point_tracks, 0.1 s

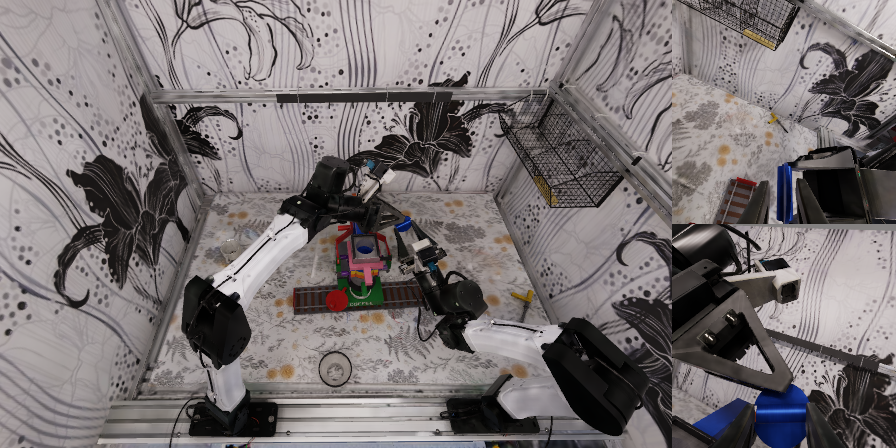R 157 13 716, -40 -89 19, 91 -42 -4, 38. L 138 -18 713, 96 14 25, 17 43 -89, 20. Camera 897, -1 -64 -77
0: (430.6, 279.4, 0.693)
1: (394.2, 235.2, 0.717)
2: (417.8, 224.4, 0.715)
10: (346.8, 207.6, 0.683)
11: (400.9, 219.5, 0.695)
12: (394.9, 212.3, 0.730)

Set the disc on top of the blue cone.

0: (430.6, 279.4, 0.693)
1: (401.9, 231.7, 0.717)
2: (410.1, 227.9, 0.716)
10: (346.8, 207.0, 0.682)
11: (401.0, 218.8, 0.694)
12: (395.1, 211.6, 0.729)
